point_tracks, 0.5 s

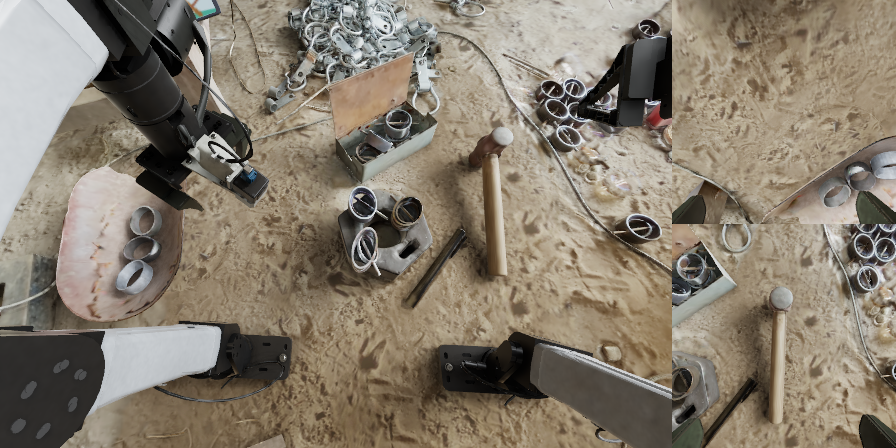R 319 -126 292, 5 -11 99, 100 0 -5, 92. L -175 -63 402, 4 40 92, -53 79 -32, 90. Camera 542, -4 -38 -92
0: (830.1, 46.4, 0.173)
1: (579.8, 107.4, 0.295)
2: (690.9, 105.1, 0.289)
10: (168.0, 120.8, 0.292)
11: (191.0, 210.2, 0.385)
12: (241.4, 154.9, 0.420)

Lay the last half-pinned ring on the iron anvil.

done
